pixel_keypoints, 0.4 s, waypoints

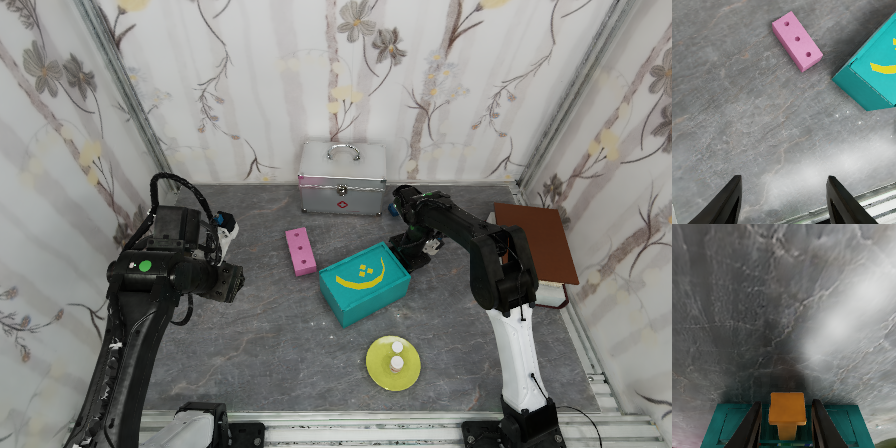R 173 124 1000, -20 69 69, 48 68 -55, 37. L -213 104 712, 17 16 97, 95 24 -20, 60. Camera 881, 0 -63 -78

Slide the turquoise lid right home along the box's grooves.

R581522502563563492567570512 L357577500410589500371570501
